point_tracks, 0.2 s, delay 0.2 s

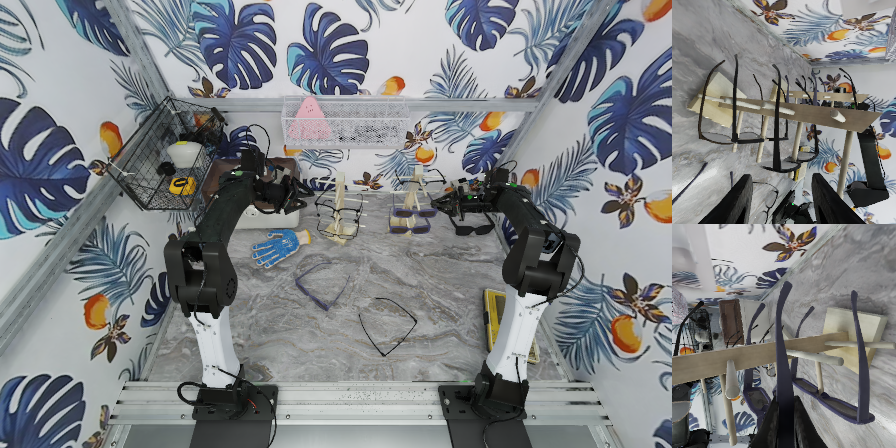R 332 -66 862, -82 -3 58, 42 65 63, 12. L -88 -77 780, 80 8 59, 51 -60 -61, 47. Camera 794, 0 -62 -78
0: (475.0, 203.7, 0.793)
1: (433.9, 200.9, 0.852)
2: (435.6, 207.6, 0.872)
10: (269.4, 192.7, 0.709)
11: (312.1, 191.2, 0.759)
12: (302.3, 205.7, 0.800)

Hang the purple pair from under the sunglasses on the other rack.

0: (472.6, 206.8, 0.807)
1: (432.7, 205.9, 0.872)
2: (433.9, 210.0, 0.884)
10: (269.4, 192.6, 0.708)
11: (312.1, 191.2, 0.759)
12: (302.3, 205.7, 0.800)
